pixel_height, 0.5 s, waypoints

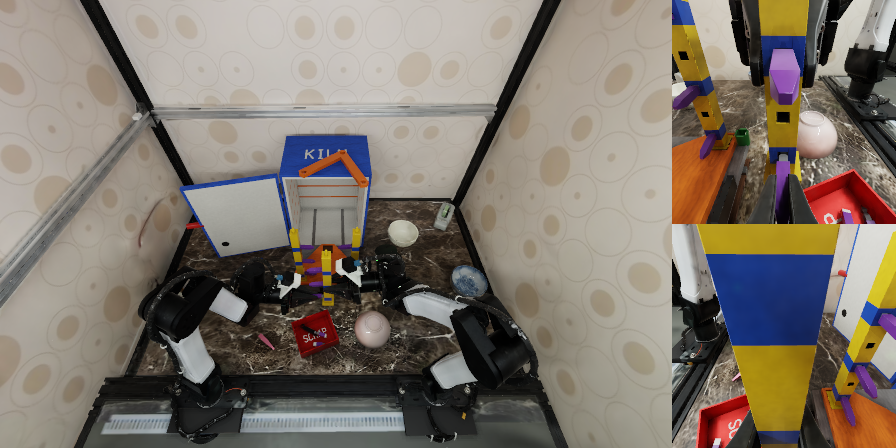R -23 717 377, -98 17 0, 0 -1 100, 22. L -70 786 378, 99 11 0, 0 1 -100, 9. Camera 907, 0 77 64, 100 0 0

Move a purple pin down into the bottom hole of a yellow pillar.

R328284192500500500478 L318295123501500499491
